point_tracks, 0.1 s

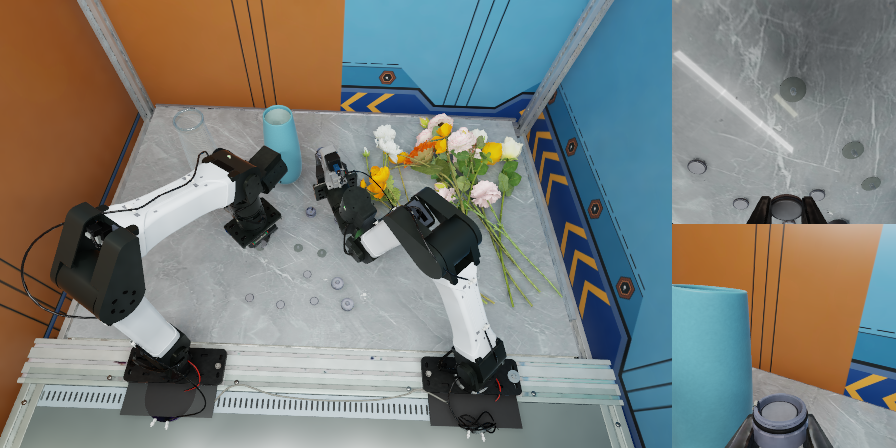R -30 -158 891, -36 -87 33, 93 -35 10, 25. L -166 37 838, 2 50 87, 70 -62 34, 18. Camera 837, 2 -51 -86
0: (341.7, 200.4, 0.851)
1: (314.1, 160.1, 0.889)
2: (332.1, 153.7, 0.893)
10: (249.2, 212.3, 0.734)
11: (267.8, 235.5, 0.844)
12: (254.5, 246.5, 0.831)

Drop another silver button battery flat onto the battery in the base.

0: (340.8, 201.0, 0.852)
1: (318.2, 159.0, 0.890)
2: (326.1, 156.2, 0.892)
10: (234.3, 192.8, 0.703)
11: (256.5, 221.4, 0.810)
12: (246.8, 229.1, 0.802)
